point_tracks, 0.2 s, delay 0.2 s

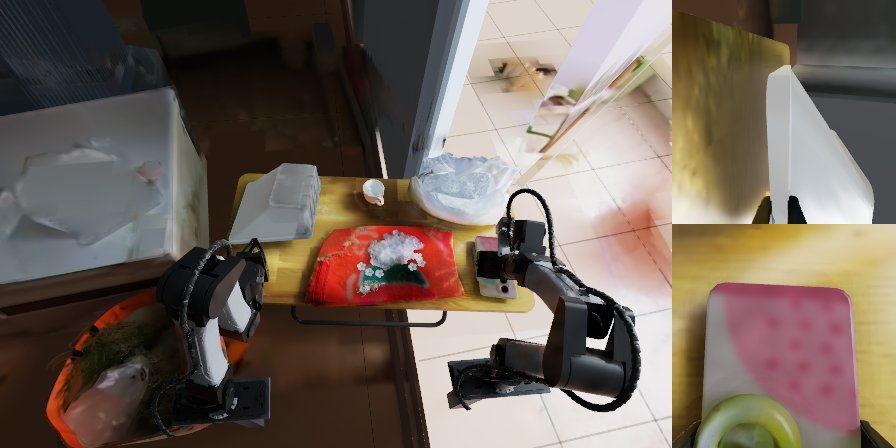R 404 102 1026, 4 6 100, 100 4 -5, 83. L -209 51 1040, -8 -70 71, -4 -71 -71, 10. Camera 968, -2 -51 -86
0: (513.9, 266.5, 0.907)
1: (474.7, 263.5, 1.029)
2: (516.0, 265.3, 1.024)
10: (251.6, 281.4, 0.956)
11: (253.8, 239.9, 1.030)
12: (255.9, 247.8, 1.051)

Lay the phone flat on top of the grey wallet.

0: (513.8, 264.9, 0.906)
1: (478.6, 260.7, 1.027)
2: (510.8, 261.9, 1.024)
10: (251.1, 284.5, 0.964)
11: (254.0, 247.1, 1.050)
12: (255.4, 252.6, 1.062)
